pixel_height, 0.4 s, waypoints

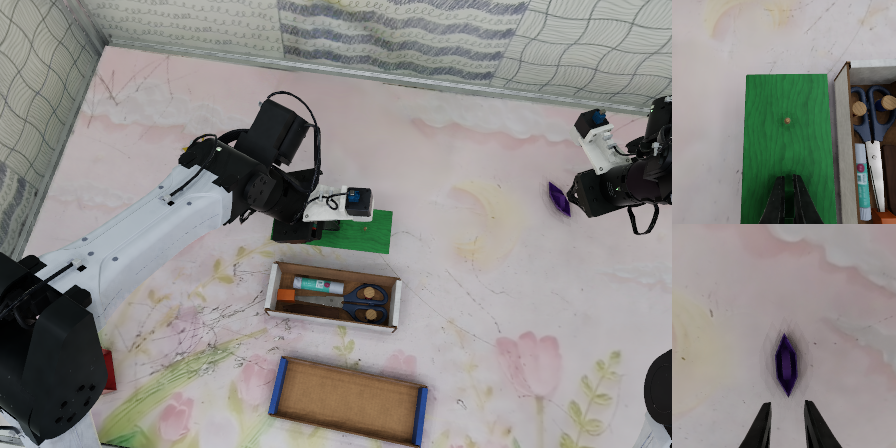R 403 690 317, -7 95 32, 95 -3 31, 24. L -1 668 255, 58 81 0, -12 9 -99, 7. Camera 767, 1 94 35, 100 -1 0

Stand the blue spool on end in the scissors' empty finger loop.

R577193065500493504499 L334224100498502499496
